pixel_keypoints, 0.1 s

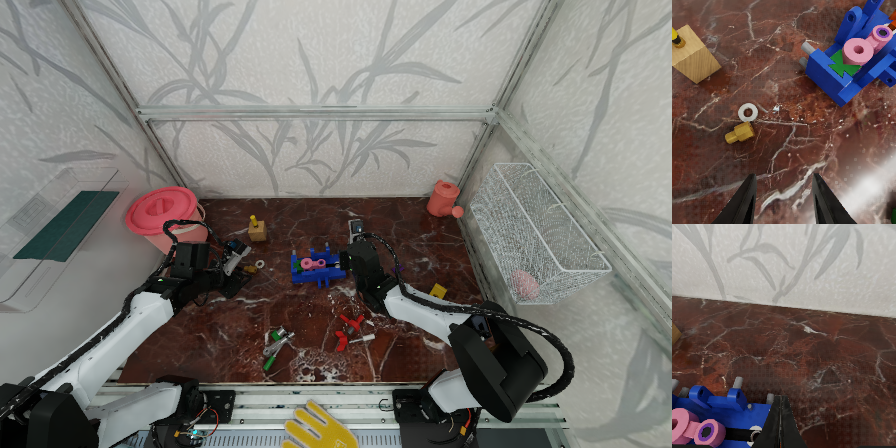R 45 54 775, -17 -48 86, 98 -13 13, 0. L -270 148 747, 37 5 93, 83 44 -36, 36. Camera 797, 0 -64 -77

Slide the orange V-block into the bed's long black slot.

R535552551516537553521537557 L375585500416583498401567502
